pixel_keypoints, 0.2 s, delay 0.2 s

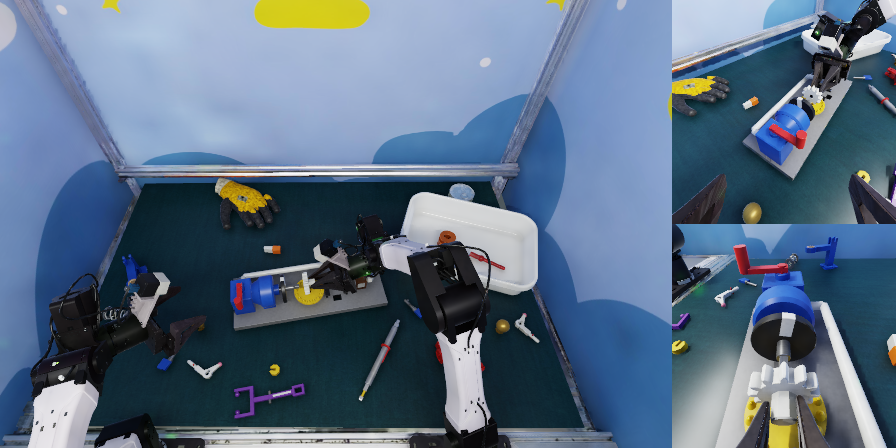R -50 140 938, -92 36 16, -17 -73 67, 18. L -296 162 757, 65 -27 71, 71 55 -44, 89. Camera 883, 0 -64 -77

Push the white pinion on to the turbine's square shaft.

R523561510479592510478583499 L289665500366648501338597498
